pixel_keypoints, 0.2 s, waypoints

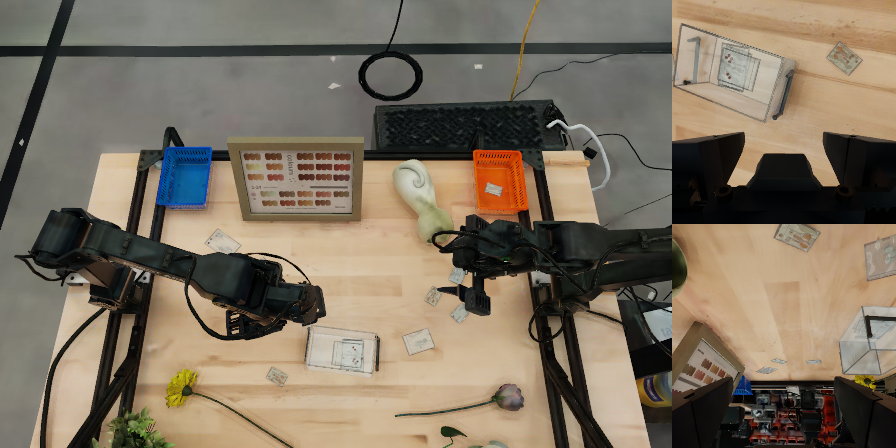R 210 89 935, -67 21 71, -11 92 -38, 72. L -88 190 917, 27 43 86, -95 27 16, 67. Camera 1047, -1 -40 -91

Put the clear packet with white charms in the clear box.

R662561506606542507606614504 L420619499426655499468636500
